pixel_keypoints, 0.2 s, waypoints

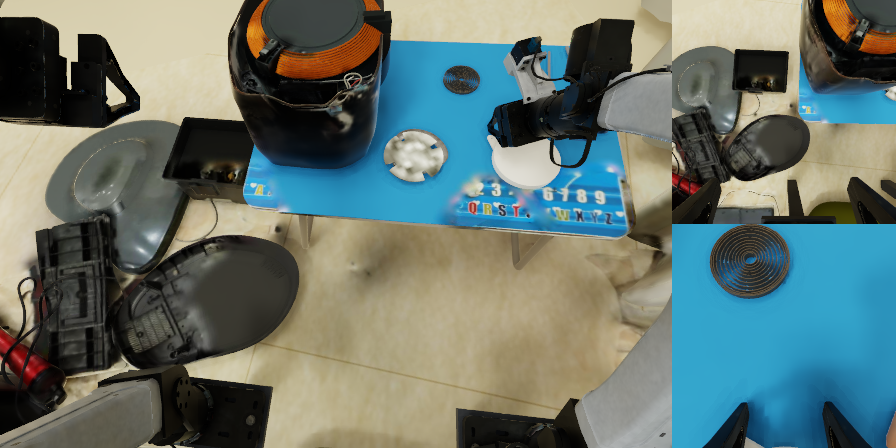R 299 -176 647, -11 -17 98, 96 -27 6, 56. L -232 -113 336, 10 -9 99, 99 6 -10, 95. Camera 560, -6 -39 -92

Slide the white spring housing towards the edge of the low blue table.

R728363472660378479699363477
